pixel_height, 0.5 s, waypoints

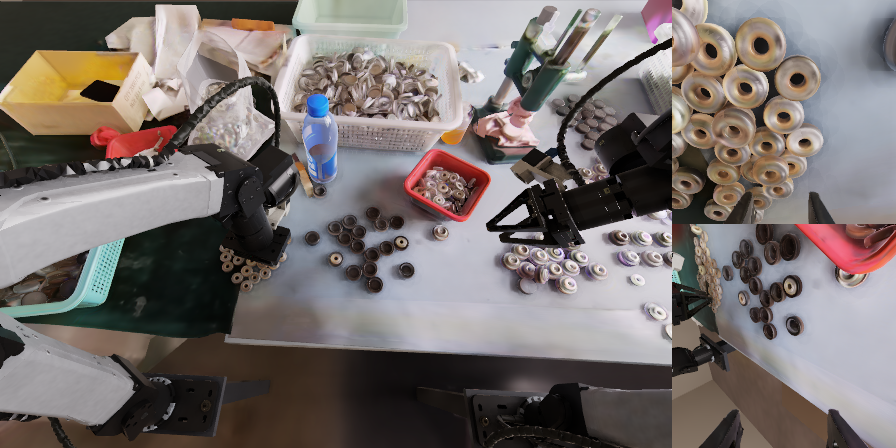R 253 400 198, -71 71 2, 71 71 -3, 52. L -145 512 200, -2 100 -5, 95 1 -30, 32. Camera 550, -2 88 47, 100 2 0

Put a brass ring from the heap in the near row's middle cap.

R502231150500500500499 L264255045504500498499
